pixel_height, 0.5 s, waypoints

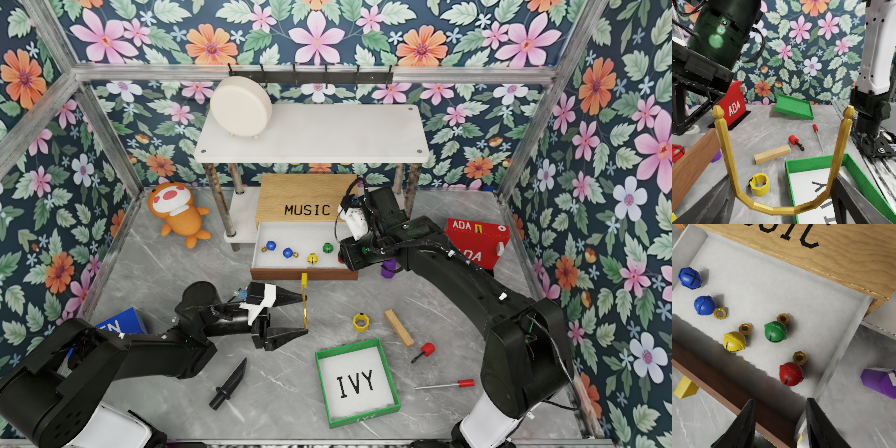R 34 697 502, -43 80 42, 84 19 50, 37. L -64 691 352, 100 1 9, 9 4 -100, 68. Camera 883, 1 76 65, 100 -1 0

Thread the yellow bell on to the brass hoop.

R325255191469552465501 L305320184496509500489
